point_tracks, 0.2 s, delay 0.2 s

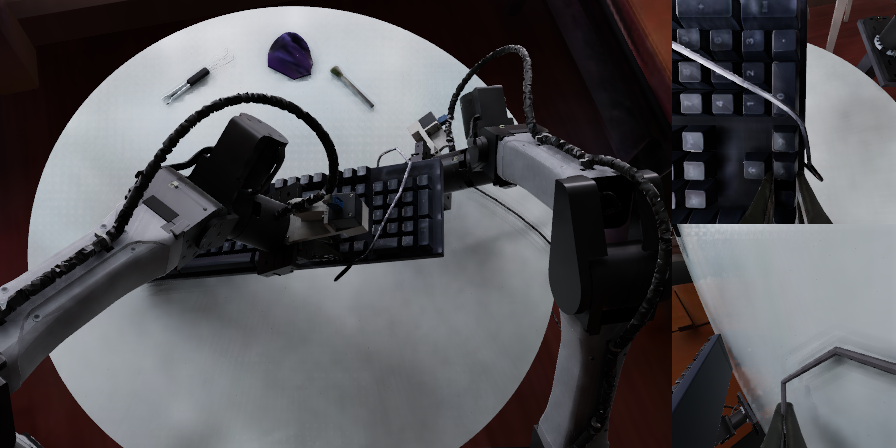R 76 -54 936, -83 18 53, 55 46 70, 2. L -4 30 747, 72 29 63, -4 93 -37, 17. Camera 868, 5 -37 -93
0: (458.2, 170.7, 0.872)
1: (381.9, 185.0, 0.928)
2: (389.0, 192.2, 0.944)
10: (254.6, 220.1, 0.671)
11: (332.4, 263.0, 0.740)
12: (333.8, 234.6, 0.754)

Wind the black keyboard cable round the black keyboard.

0: (456.7, 155.7, 0.865)
1: (385.1, 175.0, 0.934)
2: (392.7, 181.1, 0.947)
10: (300.4, 246.5, 0.693)
11: (357.8, 285.6, 0.776)
12: (360.4, 270.7, 0.783)
